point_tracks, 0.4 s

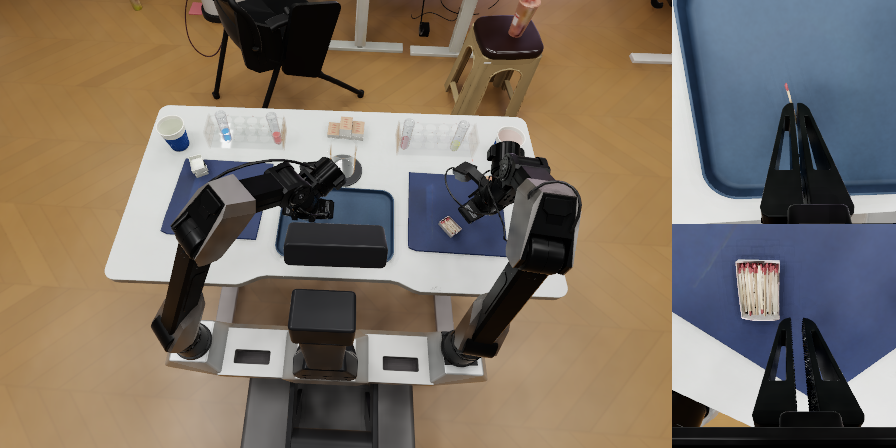R 334 -26 962, -13 29 95, 82 -51 27, 8. L -61 -33 967, 5 5 100, 100 7 -5, 1. Camera 909, 1 -47 -88
0: (493.2, 196.5, 0.849)
1: (464.3, 216.3, 0.959)
2: (472.2, 210.8, 0.966)
10: (305.7, 206.2, 0.848)
11: (316.0, 211.3, 0.967)
12: (307.6, 210.7, 0.968)

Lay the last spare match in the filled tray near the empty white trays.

0: (493.2, 196.5, 0.849)
1: (464.3, 216.3, 0.959)
2: (472.1, 210.9, 0.966)
10: (273.7, 202.7, 0.850)
11: (288.5, 208.5, 0.968)
12: (280.8, 207.6, 0.970)
